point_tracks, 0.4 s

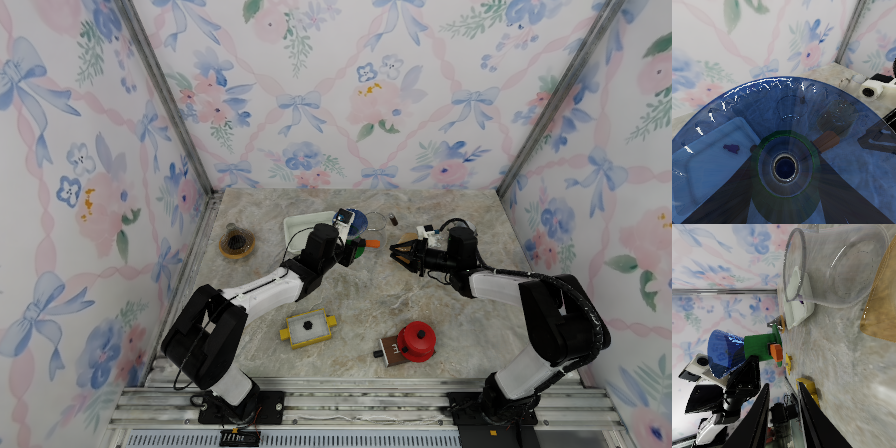R 169 81 878, -89 -15 43, 22 69 69, 30. L 34 36 868, 46 -35 81, 86 40 -31, 58. Camera 879, 1 -63 -78
0: (438.0, 260.5, 0.826)
1: (394.1, 246.5, 0.860)
2: (395.6, 257.4, 0.895)
10: (327.6, 255.2, 0.771)
11: (360.2, 242.5, 0.856)
12: (336.2, 231.1, 0.881)

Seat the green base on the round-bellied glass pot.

0: (439.0, 258.4, 0.822)
1: (395.5, 242.4, 0.855)
2: (396.2, 253.5, 0.891)
10: (327.6, 255.3, 0.771)
11: (353.8, 239.5, 0.863)
12: (342.3, 234.1, 0.874)
